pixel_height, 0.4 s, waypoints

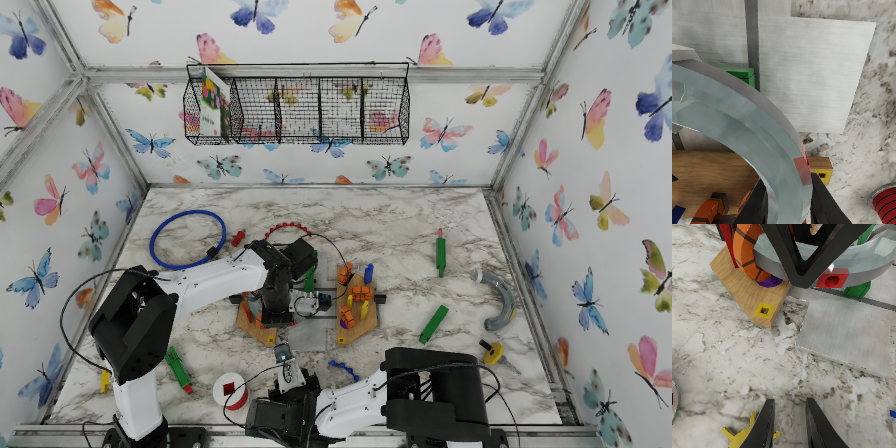R -99 848 261, -25 63 74, 94 -2 34, 25. L -126 817 375, -1 100 0, 5 0 -100, 29. Camera 883, 0 78 63, 100 0 0

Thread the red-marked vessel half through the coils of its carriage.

R290373036500499500501 L282319066500500500522
